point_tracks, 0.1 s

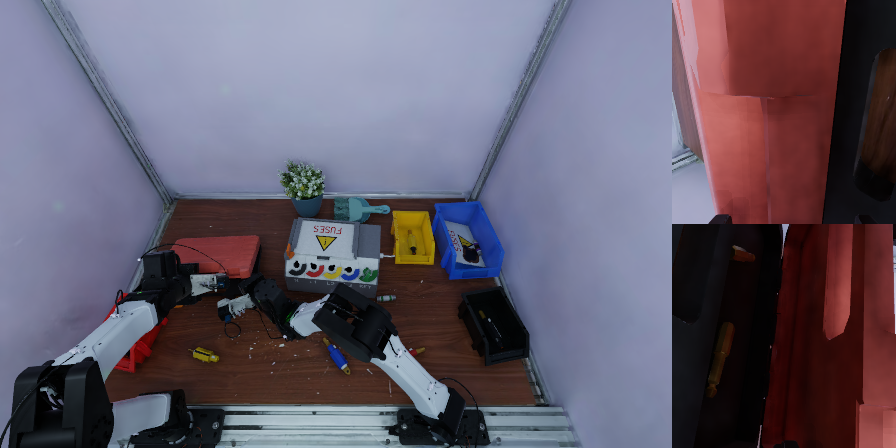R -273 150 925, -69 -42 59, -12 -74 -67, 0. L -392 149 891, -4 -7 100, 5 100 7, 54. Camera 877, -1 -64 -77
0: (265.3, 298.7, 0.855)
1: (243.1, 277.9, 0.932)
2: (240.9, 273.6, 0.919)
10: (175.8, 288.9, 0.771)
11: (196.8, 290.3, 0.893)
12: (194.7, 264.4, 0.888)

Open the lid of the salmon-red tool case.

0: (265.4, 298.6, 0.855)
1: (243.1, 277.9, 0.932)
2: (240.9, 273.6, 0.919)
10: (175.8, 288.9, 0.771)
11: (196.7, 289.8, 0.893)
12: (194.7, 264.8, 0.888)
